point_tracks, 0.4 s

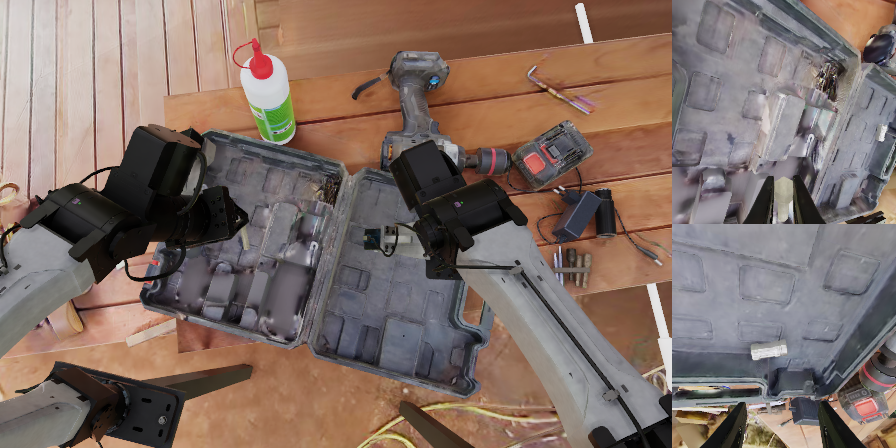R 173 29 685, 29 11 95, 4 -99 10, 53. L -141 -6 670, 43 1 90, 89 -18 -42, 15. Camera 769, 0 -25 -97
0: (450.1, 237.5, 0.571)
1: (454.2, 269.1, 0.682)
2: (455.1, 219.4, 0.689)
10: (174.7, 217.7, 0.562)
11: (247.1, 217.2, 0.663)
12: (227.5, 221.8, 0.677)

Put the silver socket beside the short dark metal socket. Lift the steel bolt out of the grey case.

0: (434.0, 233.3, 0.584)
1: (447.2, 265.4, 0.692)
2: (443.3, 215.9, 0.701)
10: (174.7, 217.7, 0.562)
11: (242.8, 218.2, 0.666)
12: (231.6, 220.9, 0.674)
